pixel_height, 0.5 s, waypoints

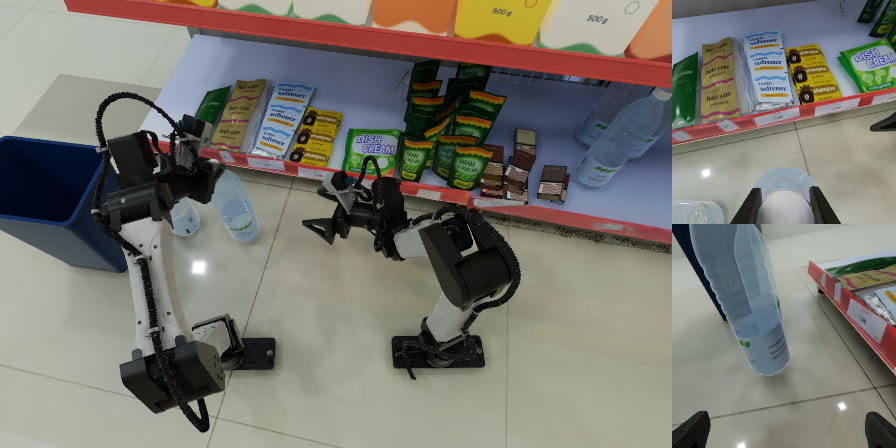R -61 803 490, -94 17 29, 32 16 94, 94. L -250 642 490, 34 55 76, 91 1 -42, 29. Camera 961, -1 87 49, 100 2 0

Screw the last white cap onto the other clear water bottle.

R315208160500499500499 L163163372515439499490
